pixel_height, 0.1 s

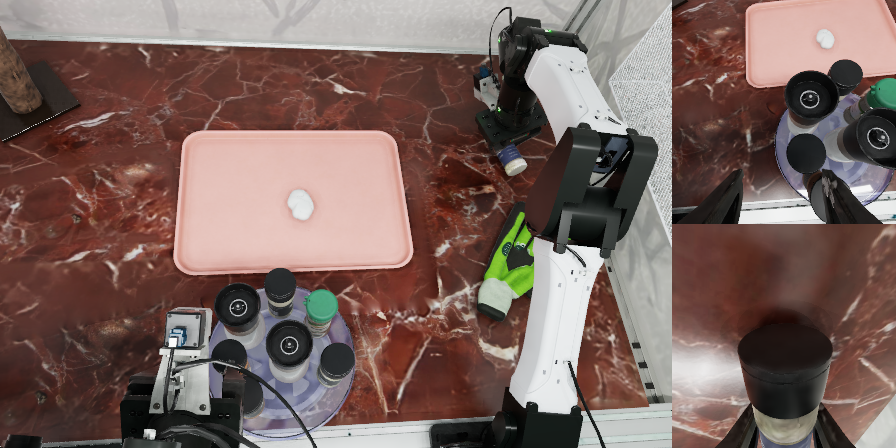R 379 689 516, 26 96 5, 91 -26 33, 37. L -92 532 81, 0 71 71, 100 2 -2, 56. Camera 711, 9 89 44, 100 -10 0

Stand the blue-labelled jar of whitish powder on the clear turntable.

R510140047498500500463 L184333188506502501499
